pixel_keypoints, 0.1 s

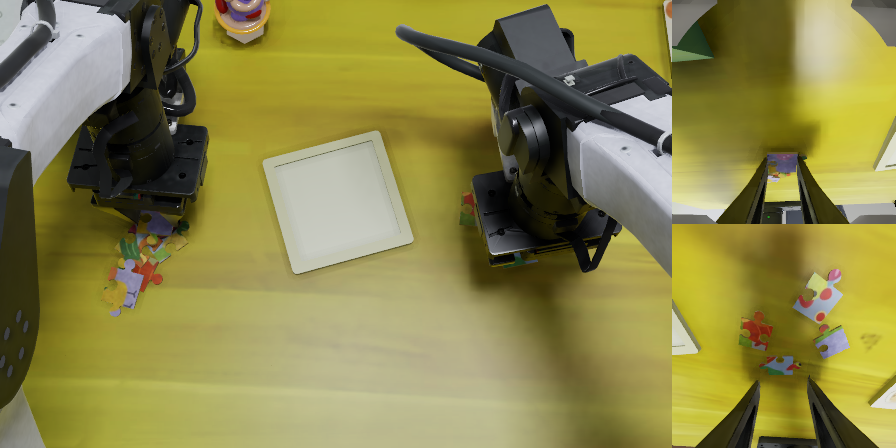R 158 14 853, 3 32 95, 98 -18 4, 46. L -154 -10 883, 2 49 87, 99 8 -7, 28. Camera 853, -2 -31 -95

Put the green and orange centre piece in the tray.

R715449500654535500726515500 L284367445343474459291467458
